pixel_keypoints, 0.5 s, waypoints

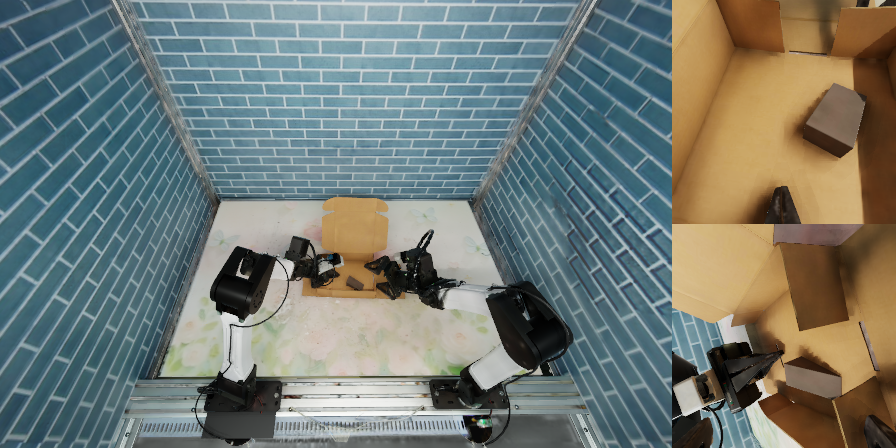R 125 172 912, -72 1 69, 45 77 46, 91. L 0 182 984, 80 25 55, 17 78 -60, 0. Camera 888, 1 -64 -77

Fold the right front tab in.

R581581491540559493556595495 L470575511497589515497581516
